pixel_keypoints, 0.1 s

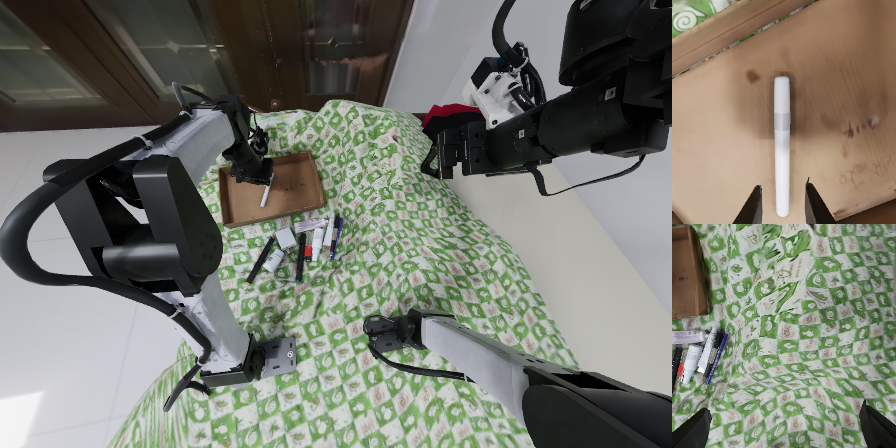R 200 -103 326, -14 -6 99, 98 -11 14, 92. L -224 -128 575, -2 23 97, 99 14 -2, 24. Camera 568, 7 -40 -91

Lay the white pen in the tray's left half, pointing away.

R695371500 L413410533438443526420440526
